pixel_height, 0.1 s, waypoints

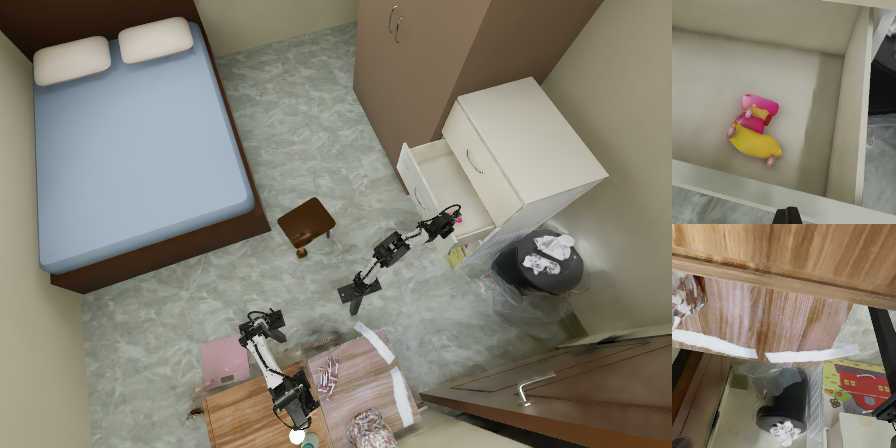R -95 1458 -56, 37 92 10, -48 10 87, 93. L 561 1561 679, 67 59 45, 55 0 -83, 0. Camera 1778, 0 92 40, 100 0 0

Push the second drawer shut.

R311389320500500501501 L445231215514503479500
